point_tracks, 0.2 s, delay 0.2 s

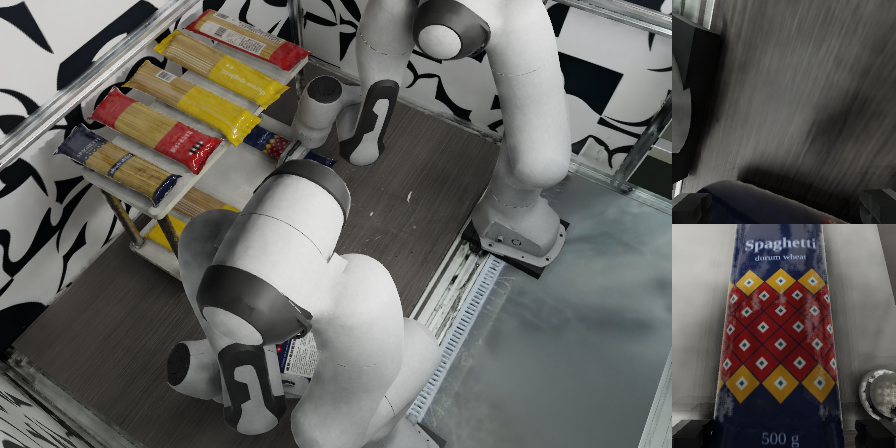R -90 -175 1408, -24 37 90, 53 -72 44, 73. L -116 339 1122, 51 39 77, -86 15 49, 77. Camera 1177, -2 -53 -84
0: (309.8, 130.2, 1.300)
1: (290.0, 167.5, 1.387)
2: (310.4, 143.1, 1.429)
10: (240.5, 381.6, 1.030)
11: (259.4, 391.9, 1.146)
12: (298.3, 391.9, 1.098)

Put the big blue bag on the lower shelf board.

0: (310.1, 129.6, 1.298)
1: (290.4, 167.1, 1.384)
2: (310.6, 143.0, 1.425)
10: (240.5, 381.6, 1.030)
11: (259.2, 391.9, 1.146)
12: (298.5, 391.9, 1.098)
